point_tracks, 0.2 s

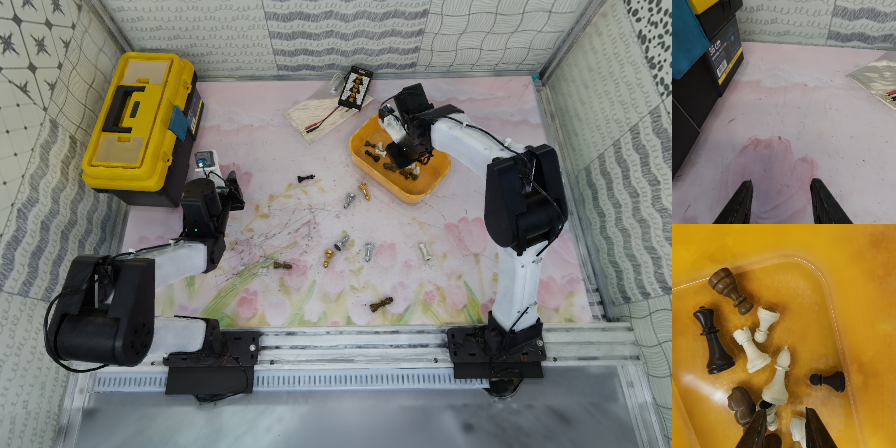R 164 -171 924, -10 8 99, 84 -52 13, 25. L -263 -109 848, -8 -68 73, 100 -9 2, 38. Camera 838, -2 -36 -93
0: (415.2, 143.0, 0.805)
1: (392.9, 161.6, 0.921)
2: (407.2, 152.9, 0.927)
10: (215.3, 210.6, 0.760)
11: (236.1, 176.1, 0.848)
12: (211.4, 178.4, 0.847)

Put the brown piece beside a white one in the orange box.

0: (423.0, 131.3, 0.755)
1: (398.1, 151.6, 0.871)
2: (413.1, 142.7, 0.877)
10: (211.4, 210.6, 0.738)
11: (235.5, 178.4, 0.830)
12: (213.5, 178.0, 0.828)
